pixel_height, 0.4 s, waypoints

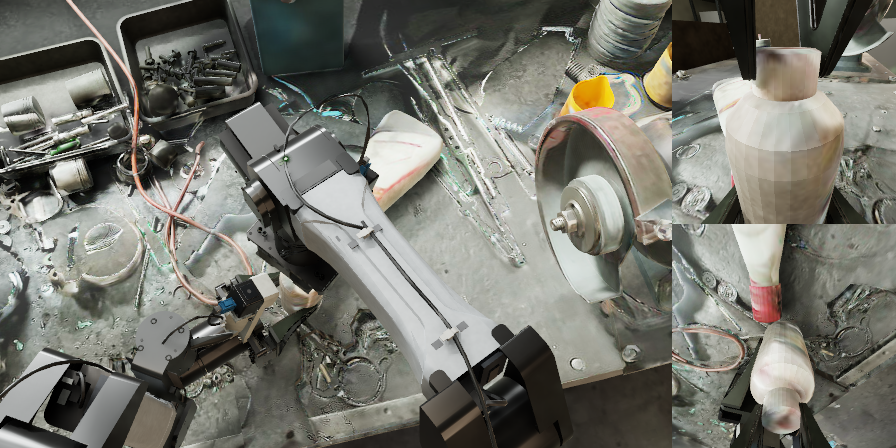R -39 753 256, -5 100 0, 79 4 -62, 25. L -48 839 252, 83 9 55, 55 1 -84, 52. Camera 903, 0 92 38, 100 0 0

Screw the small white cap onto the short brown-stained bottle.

R302268151499510499475 L295289065502496500461
